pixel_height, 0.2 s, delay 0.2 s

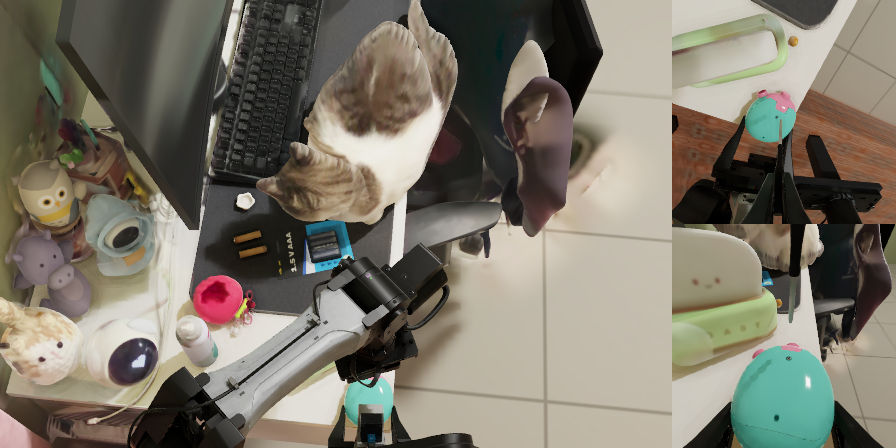R 47 1206 280, 1 30 95, 100 0 -1, 68. L 50 1082 319, 7 100 -3, 95 -6 30, 8. Camera 1219, 0 90 44, 100 0 0

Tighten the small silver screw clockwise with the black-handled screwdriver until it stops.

R368415013500500500494 L373363133483496494492
